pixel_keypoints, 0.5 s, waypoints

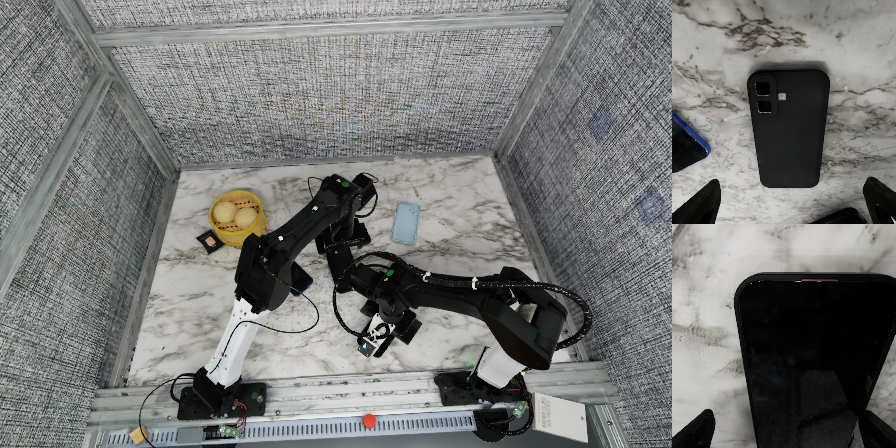R 137 258 894, 8 57 82, -78 -48 41, 94. L 15 68 954, 1 56 83, 97 -21 14, 93. Camera 921, -3 -55 -83

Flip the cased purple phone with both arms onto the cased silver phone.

R555619490570667494531623493 L506501500526530501484545500
